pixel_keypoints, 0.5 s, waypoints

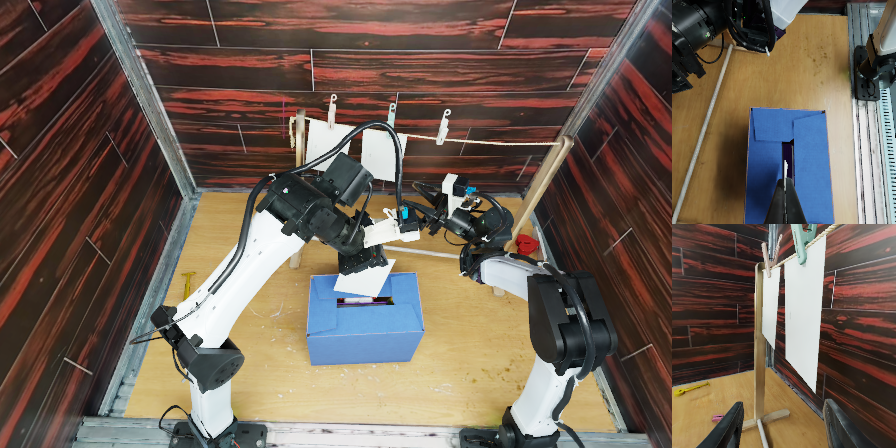R 175 -67 809, -84 -52 13, 51 -69 52, 60. L 84 69 649, 63 46 63, 4 79 -62, 1. Camera 893, 0 -63 -78

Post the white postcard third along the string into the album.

R618489526566469518580434525 L509517516547566517546556512
